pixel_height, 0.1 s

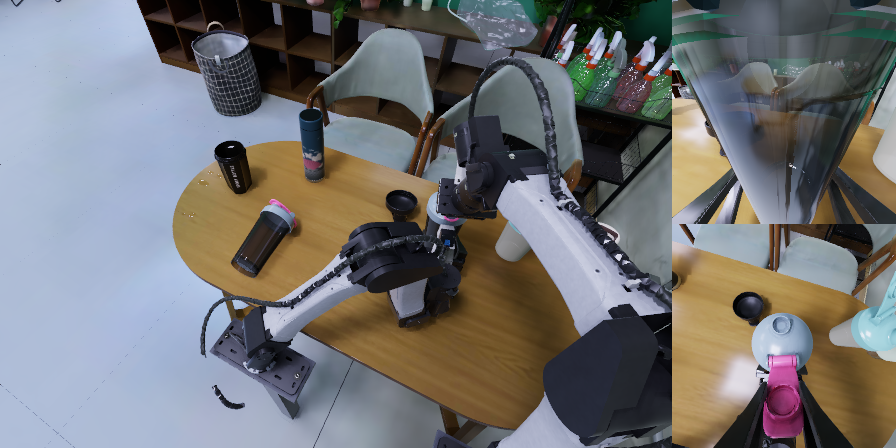R 246 490 443, 14 84 53, 98 -4 -18, 33. L 262 652 486, 24 -2 97, 97 -5 -24, 76. Camera 714, 0 78 63, 100 0 0

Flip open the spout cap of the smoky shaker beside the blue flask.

R457203232503499499498 L438237051497501507474
